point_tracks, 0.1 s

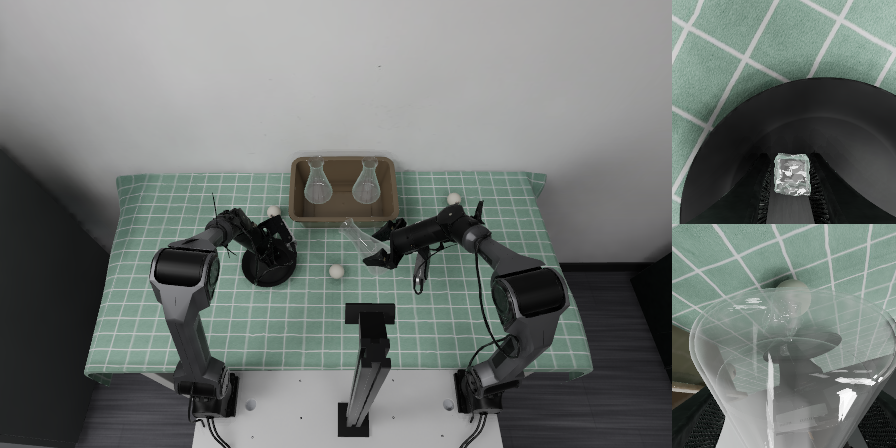R 90 65 994, -74 30 60, -27 69 -67, 71. L -170 80 1113, 29 37 88, 48 74 -46, 21. Camera 1013, 0 -52 -85
0: (415.2, 237.0, 0.922)
1: (376.6, 237.4, 1.024)
2: (369.0, 264.8, 0.963)
10: (253.2, 238.6, 1.007)
11: (276.9, 259.0, 1.103)
12: (270.8, 247.5, 1.122)

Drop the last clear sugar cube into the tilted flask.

0: (415.2, 237.0, 0.922)
1: (375.0, 243.2, 1.010)
2: (370.8, 258.3, 0.977)
10: (254.5, 238.4, 1.007)
11: (276.9, 255.7, 1.108)
12: (273.8, 250.1, 1.118)
